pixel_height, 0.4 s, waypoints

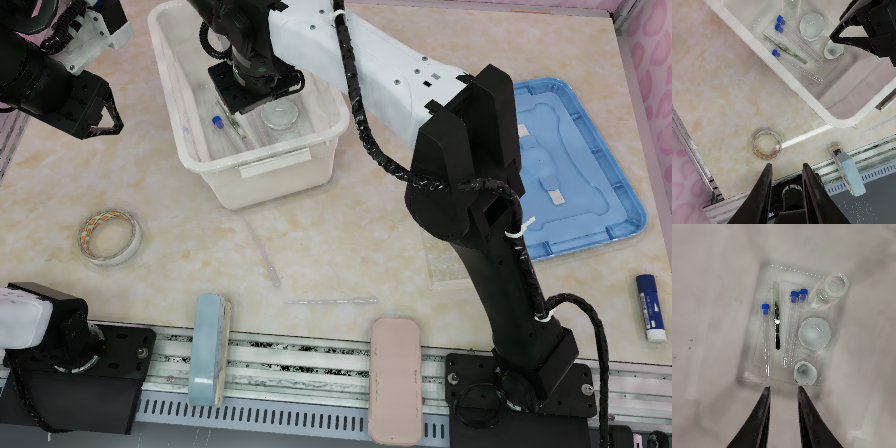R -120 546 461, -21 92 32, 85 1 53, 26. L -273 453 349, 16 95 27, 89 -2 -46, 29. Camera 700, 0 90 43, 100 0 0

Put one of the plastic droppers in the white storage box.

R330075246505508502501 L193168223502545497499
